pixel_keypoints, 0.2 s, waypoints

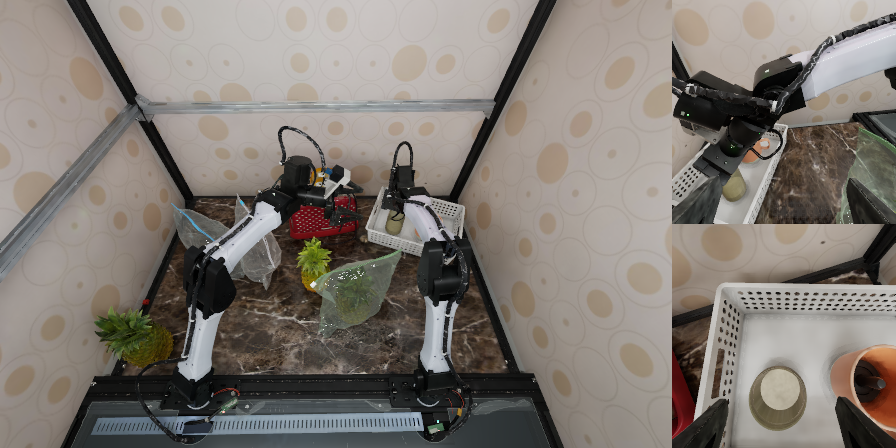R 235 -69 1003, 20 3 98, 94 26 -20, 81. L 60 -59 772, 98 15 10, -7 82 -57, 92. Camera 883, 1 -64 -77

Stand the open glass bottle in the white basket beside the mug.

R566459468550460474580472470 L479458500521495497522444503
